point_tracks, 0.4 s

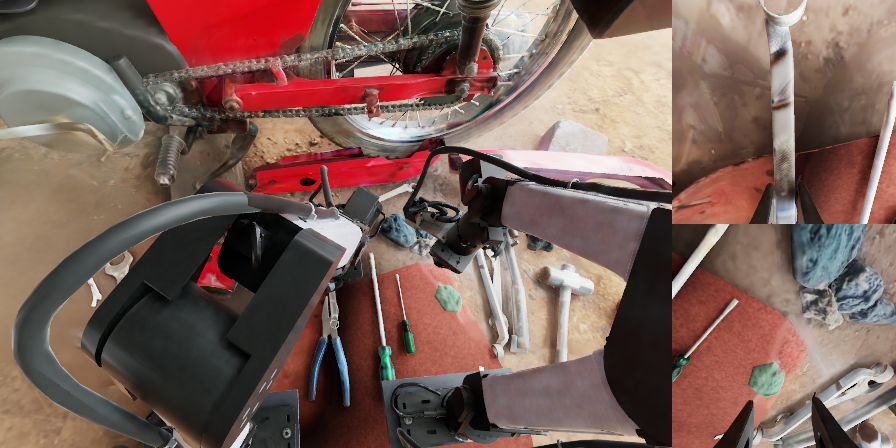R 217 63 618, -3 38 93, 64 -71 31, 36. L -12 99 635, -7 34 94, 99 -7 10, 13. Camera 703, 6 -44 -90
0: (469.7, 234.8, 0.506)
1: (436.5, 265.9, 0.609)
2: (451.4, 245.2, 0.626)
10: (334.0, 258.3, 0.522)
11: (338.4, 271.0, 0.636)
12: (322.3, 272.4, 0.633)

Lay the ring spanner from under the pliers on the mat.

0: (447.4, 234.7, 0.522)
1: (421.7, 265.8, 0.624)
2: (432.2, 243.1, 0.643)
10: (350.0, 288.6, 0.503)
11: (347.5, 296.5, 0.617)
12: (337.6, 297.4, 0.614)
